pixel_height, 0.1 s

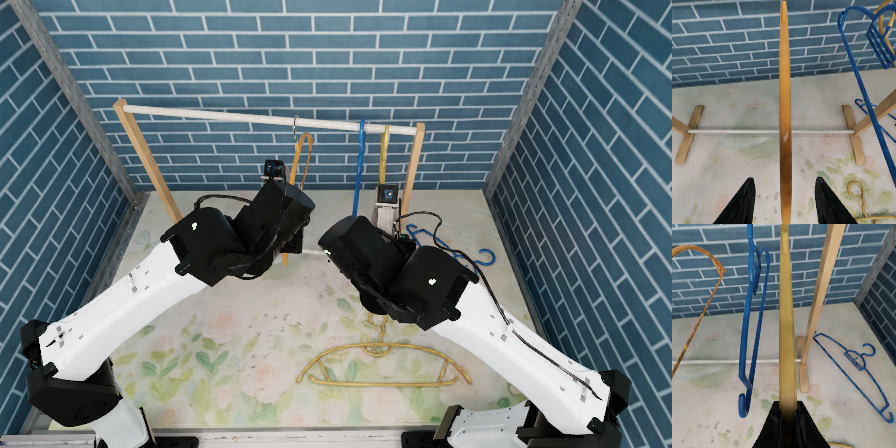R 78 502 402, 9 47 88, 99 0 -10, 10. L -93 507 447, 8 55 83, 100 0 -9, 42. Camera 881, 1 76 65, 100 -1 0

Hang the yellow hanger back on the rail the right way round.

R380235381502501499490 L282218374500500500501
